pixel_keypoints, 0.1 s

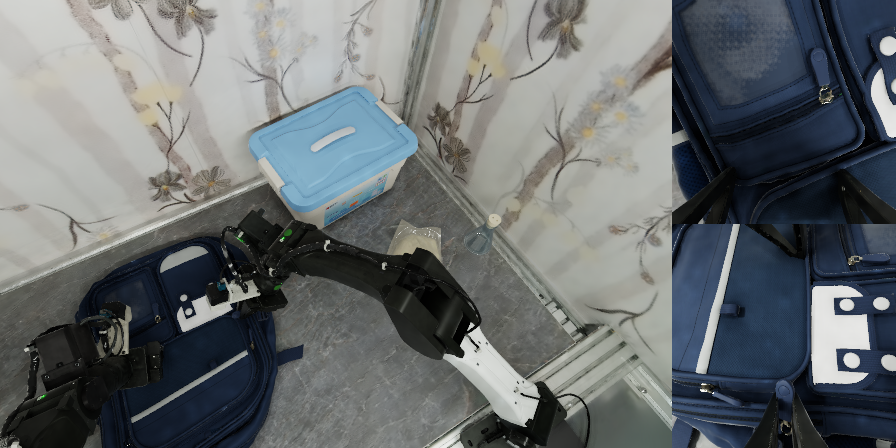R -188 179 744, -57 71 42, -53 -70 48, 12. L -386 255 705, -10 5 99, 99 -13 11, 85. Camera 787, 0 -50 -87

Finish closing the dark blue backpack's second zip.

R439563511411624517407610512 L278739524336706517284717522
